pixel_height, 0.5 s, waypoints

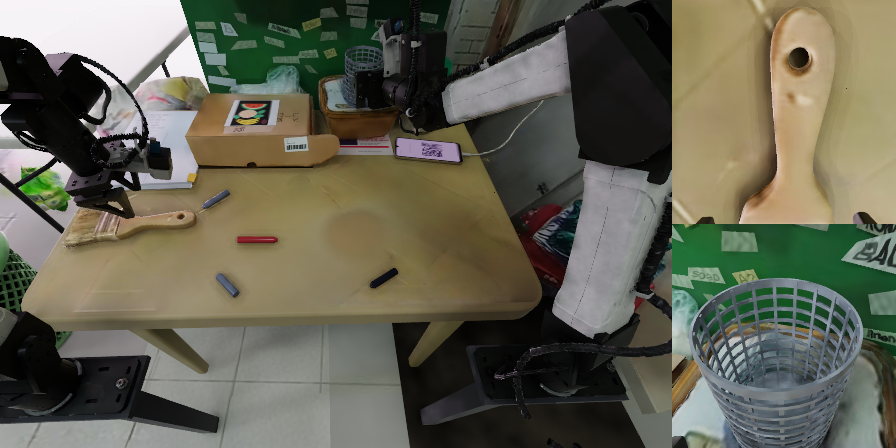R 94 334 641, -29 30 91, 95 0 31, 94. L -363 418 367, 12 99 4, 18 2 -98, 62. Camera 492, 2 80 60, 100 -2 0

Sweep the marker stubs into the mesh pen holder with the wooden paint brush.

R370077152502500500500 L146219022497502500499
